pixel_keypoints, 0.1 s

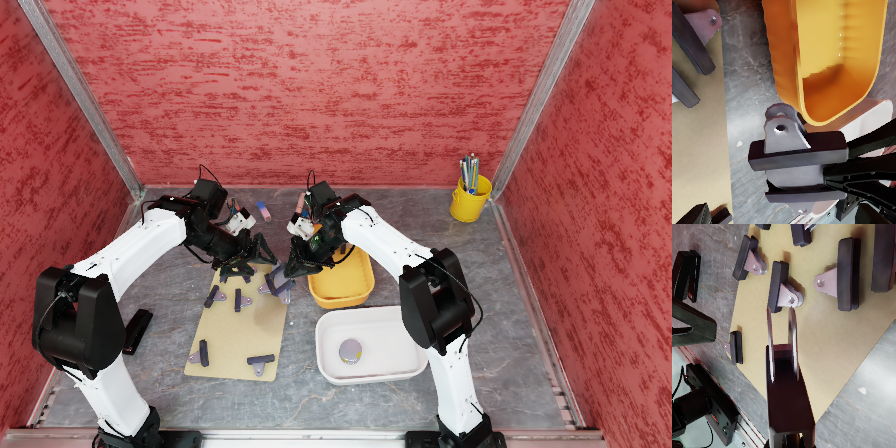R -103 110 864, -65 59 48, 70 21 68, 6. L -171 94 857, 63 48 61, 78 -40 -49, 69. Camera 888, 0 -63 -77

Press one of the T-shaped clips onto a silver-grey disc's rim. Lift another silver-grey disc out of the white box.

R494516490465562512471558507 L371520537421560539395555552
